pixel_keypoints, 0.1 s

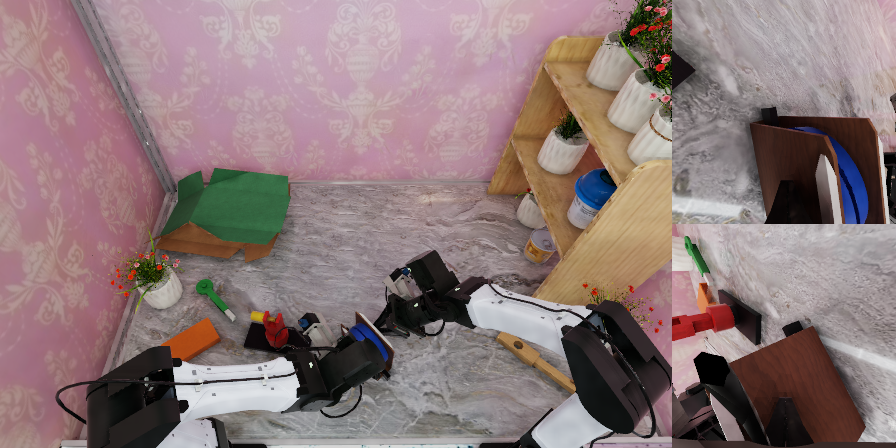R 87 224 854, -72 45 54, 70 45 55, 0. L 31 258 832, 26 -6 96, 70 -68 -23, 0. Camera 891, 0 -62 -78

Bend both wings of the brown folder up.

R586628500537653500543658500 L503716495523674493516683494
